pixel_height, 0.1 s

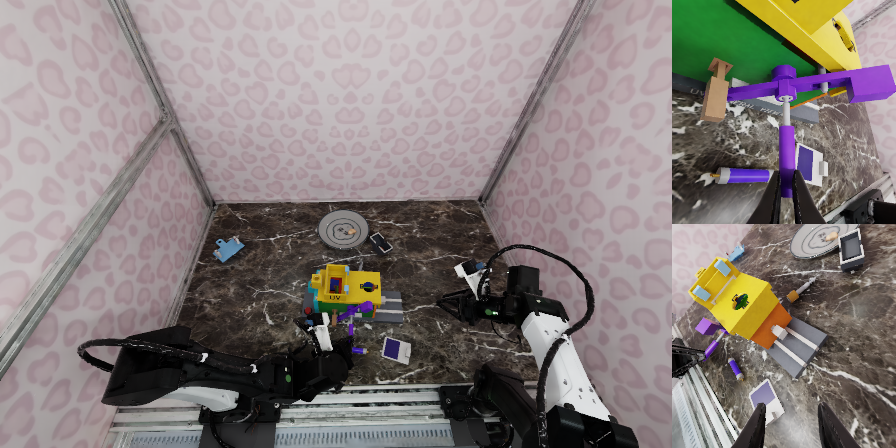R 284 712 350, -72 55 42, 68 45 58, 34. L 30 781 271, 53 49 69, 71 -70 -4, 11. Camera 874, 0 75 66, 100 0 0

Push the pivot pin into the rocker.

R445301162500500500500 L349341093500500500489
